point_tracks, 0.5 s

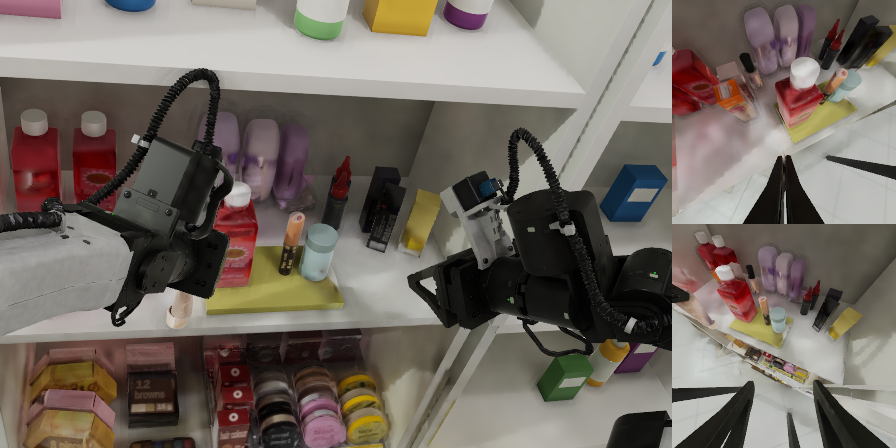R 113 54 793, -60 -8 80, 78 -29 55, 59. L -161 30 785, 1 2 100, 95 30 -2, 4. Camera 703, 21 -73 -66
0: (523.8, 288.5, 0.697)
1: (411.4, 284.4, 0.771)
2: (461.3, 260.8, 0.815)
10: (161.7, 253.9, 0.665)
11: (199.9, 254.8, 0.784)
12: (179.5, 248.4, 0.785)

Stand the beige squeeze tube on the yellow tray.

0: (523.8, 288.4, 0.697)
1: (411.2, 284.5, 0.771)
2: (461.4, 260.8, 0.815)
10: (287.5, 249.3, 0.688)
11: (265.6, 236.5, 0.804)
12: (248.3, 236.2, 0.797)
